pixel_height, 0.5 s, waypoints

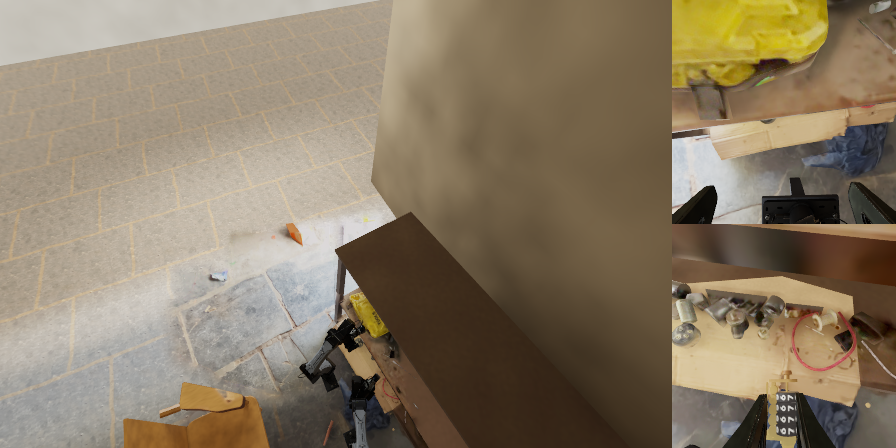R 207 1984 353, 56 65 51, 67 0 -74, 21. L 99 1851 560, 46 87 19, 39 0 -92, 92. Camera 2218, 0 80 60, 100 0 0

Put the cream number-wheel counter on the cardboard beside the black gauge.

R364365078494492503490 L353339367
